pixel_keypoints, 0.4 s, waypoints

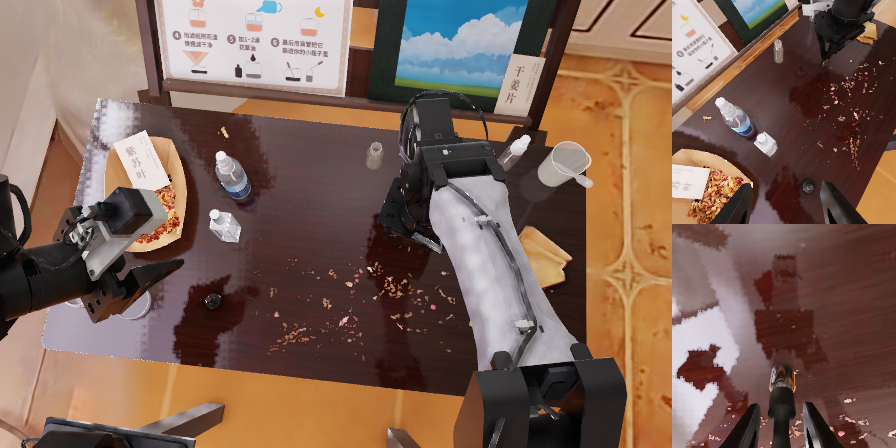R 111 7 731, 0 22 98, 93 37 -8, 33. L -193 24 564, 62 -21 75, 53 82 -21, 50. Camera 760, 0 -25 -97

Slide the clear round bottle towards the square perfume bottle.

R591481502552501502600528500 L212578500342575500311491501
